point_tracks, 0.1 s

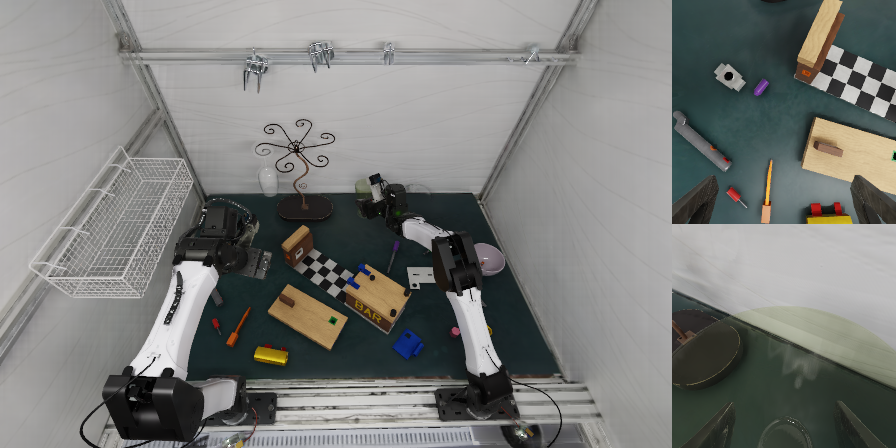R 111 -94 1120, -52 -35 78, 84 -39 38, 71. L -226 99 788, 9 19 98, 97 19 -13, 94. Camera 887, 1 -65 -76
0: (386.5, 208.7, 1.026)
1: (355.8, 203.4, 1.102)
2: (375.2, 194.6, 1.137)
10: (230.1, 257.8, 0.670)
11: (270.5, 266.0, 0.780)
12: (230.0, 257.3, 0.795)

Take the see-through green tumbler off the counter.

0: (385.1, 203.7, 1.027)
1: (355.6, 194.7, 1.101)
2: (374.6, 186.8, 1.130)
10: (230.1, 257.7, 0.670)
11: (270.5, 266.0, 0.780)
12: (230.0, 257.3, 0.795)
